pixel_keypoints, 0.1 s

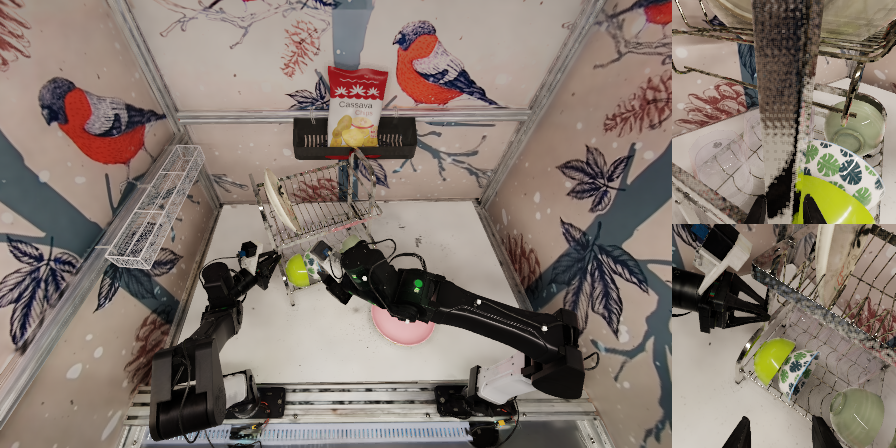R -22 106 669, -62 -13 78, 57 -76 32, 34. L -182 95 828, 62 -53 57, 78 46 -42, 21. Camera 898, -1 -64 -77

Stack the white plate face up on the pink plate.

R516560476467552448483522461 L406586500441549504436544493
